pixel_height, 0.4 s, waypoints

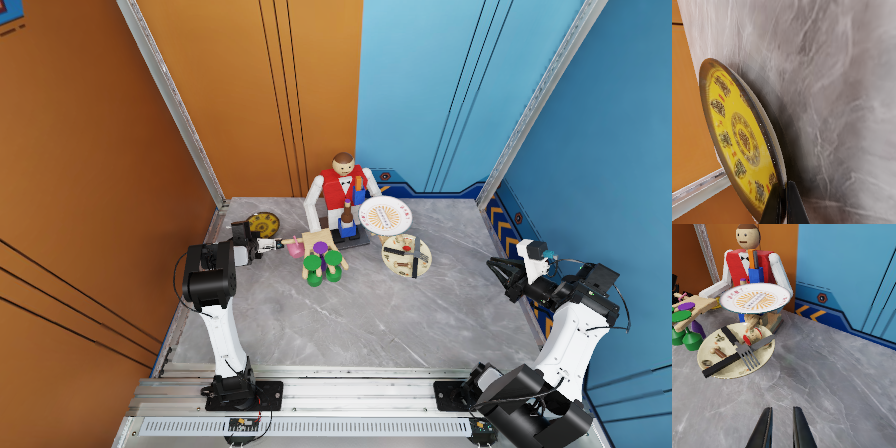R 394 598 373, -55 24 80, 82 0 57, 14. L -311 867 648, -1 66 75, 1 75 -66, 5. Camera 885, -1 77 64, 100 1 0

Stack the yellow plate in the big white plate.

R494263286500500500499 L258217167498507499495
